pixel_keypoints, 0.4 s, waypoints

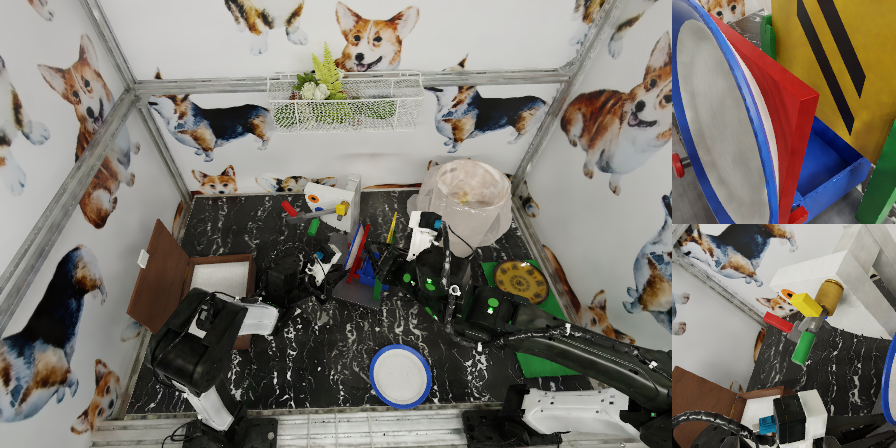R 80 46 684, -53 -46 71, 71 22 67, 35. L 11 121 895, 78 -26 57, 59 62 -52, 21. Camera 894, -1 -63 -77

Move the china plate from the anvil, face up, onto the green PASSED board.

R583587500530531497550538503 L471588506513568506505556501
